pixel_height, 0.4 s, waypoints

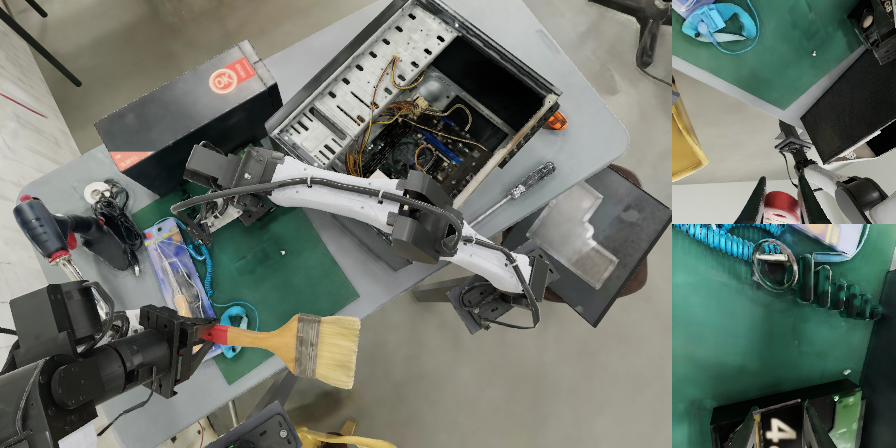R -204 747 198, -38 92 6, -63 -31 71, 30. L -179 553 -40, 45 86 23, 13 -32 94, 20. Camera 796, 0 98 20, 100 0 0

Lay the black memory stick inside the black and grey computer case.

R234201062500501505470 L210331243499501500480
